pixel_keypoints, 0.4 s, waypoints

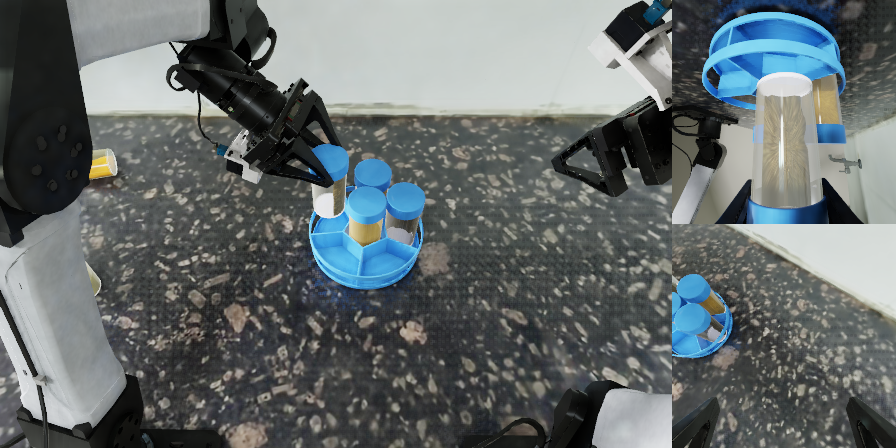R 273 -84 492, -37 0 93, 83 -45 33, 94. L -8 -72 563, 74 56 38, 30 -77 57, 47. Camera 547, -1 -59 -81

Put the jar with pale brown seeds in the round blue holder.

R873345500718416498790350502 L416328515498411488493430534
